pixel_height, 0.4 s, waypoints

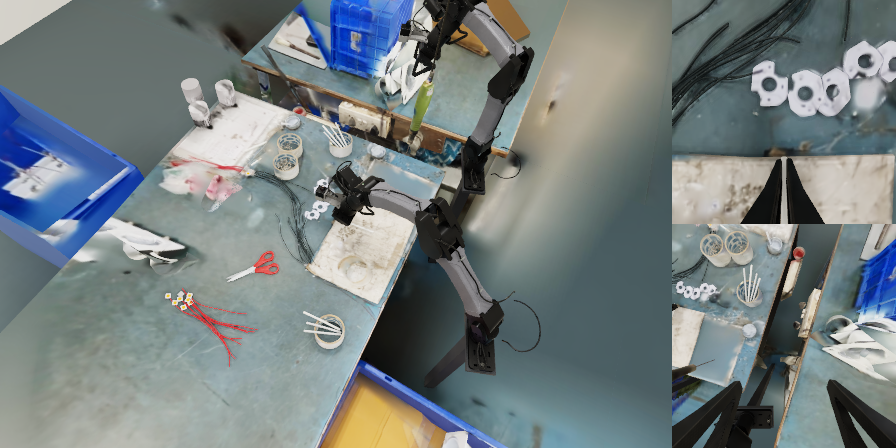R 267 856 1151, -45 89 6, 17 2 98, 92. L 7 1136 727, -38 91 19, 43 -1 90, 5. Camera 1161, 0 85 52, 100 0 0

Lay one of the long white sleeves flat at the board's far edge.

R416064305 L338218023499500500512
